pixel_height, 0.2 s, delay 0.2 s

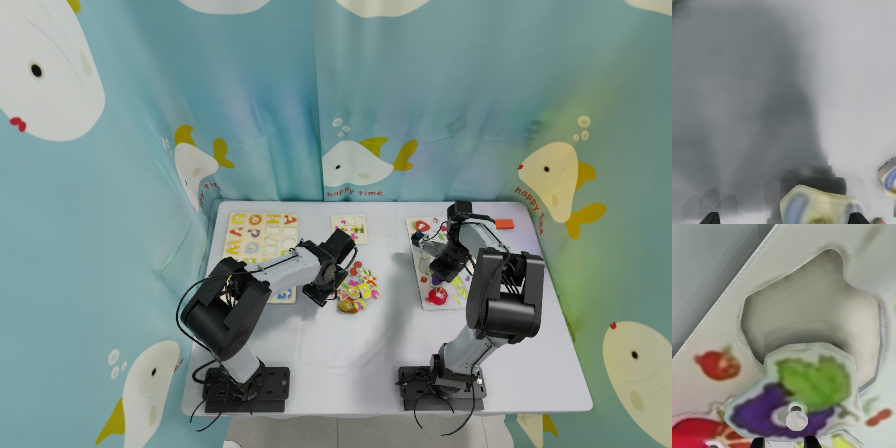R 288 894 383, 0 100 -4, 71 3 71, 20. L -23 905 349, 10 99 12, 62 -15 77, 62. Camera 930, 0 85 52, 100 0 0

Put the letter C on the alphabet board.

R446271069504500499499 L332286013504500497501
